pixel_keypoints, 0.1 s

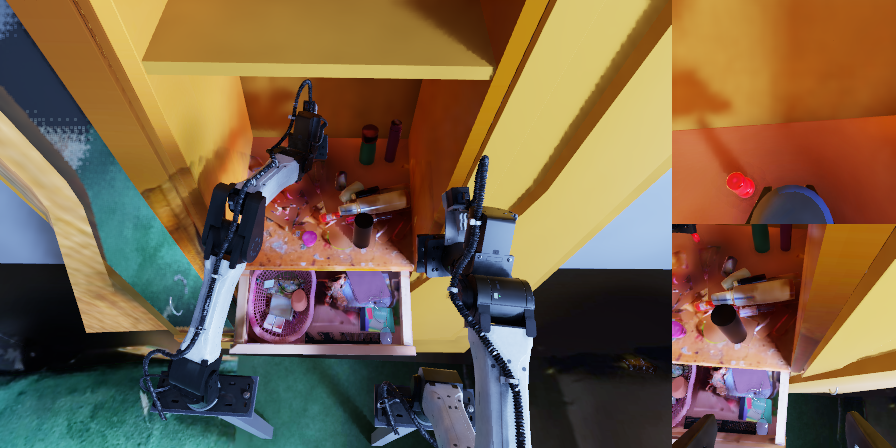R 193 32 718, -7 -26 96, 100 -5 6, 75. L -67 -240 1096, 7 -43 90, 100 7 -5, 18. Camera 895, 2 -54 -84

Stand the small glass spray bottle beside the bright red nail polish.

R629561500578528500630523500 L475400541485388540476387539
